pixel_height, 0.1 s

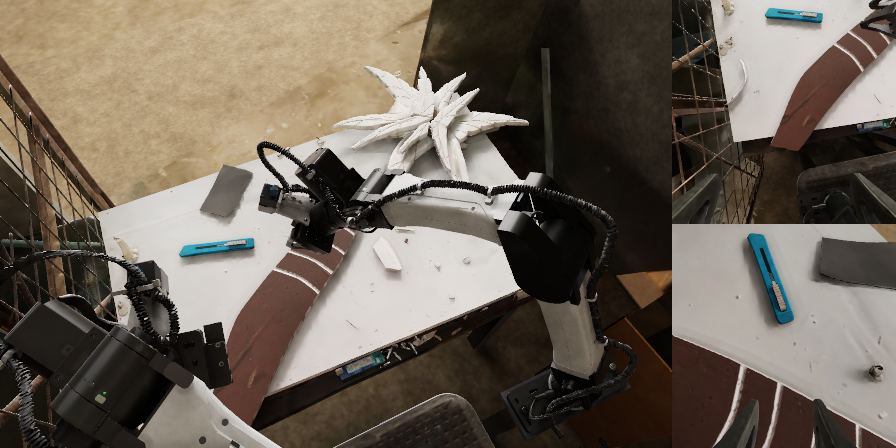R -76 794 433, -59 79 13, 20 -1 98, 39. L -193 593 154, -9 91 40, 97 0 23, 93. Camera 873, 0 87 50, 100 0 0

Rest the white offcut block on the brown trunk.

R308221116504519499507 L176358280500500500501
